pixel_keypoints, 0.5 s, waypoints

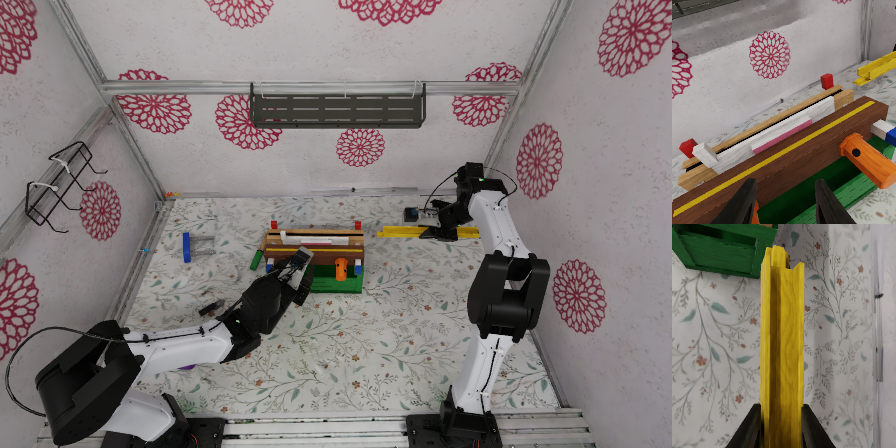R 235 18 908, -43 33 84, 0 -93 36, 29. L -79 95 817, 39 -57 72, 86 51 -7, 44. Camera 881, -1 -64 -77

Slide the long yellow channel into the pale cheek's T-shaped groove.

R611490472580518483579507471 L443611500480569500456547500
